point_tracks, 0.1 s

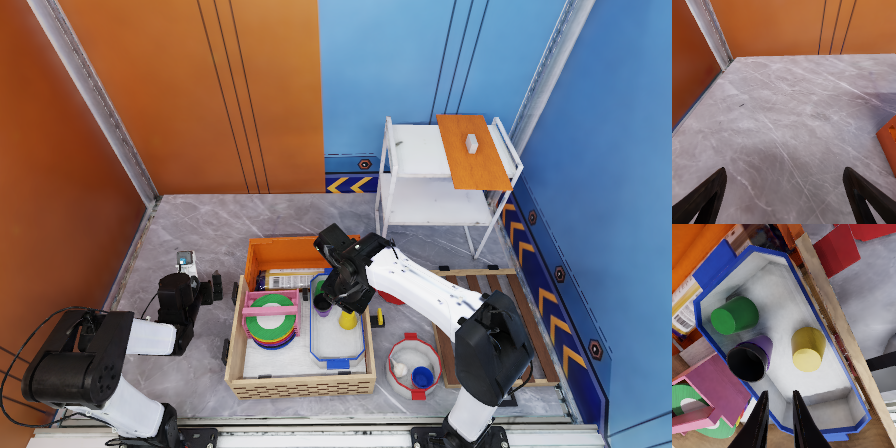R 11 183 828, -17 53 83, 85 51 -15, 19. L -369 137 955, -16 -41 90, 99 -5 15, 97. Camera 891, -1 -65 -76
0: (351.9, 282.9, 0.728)
1: (333.7, 299.0, 0.831)
2: (348.2, 308.3, 0.825)
10: (187.1, 303.4, 0.847)
11: (219.6, 274.4, 0.964)
12: (173.3, 277.5, 0.946)

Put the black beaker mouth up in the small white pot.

0: (345.9, 275.4, 0.724)
1: (324.5, 289.1, 0.827)
2: (338.8, 299.1, 0.824)
10: (187.1, 303.4, 0.847)
11: (219.5, 274.3, 0.964)
12: (173.3, 277.4, 0.946)
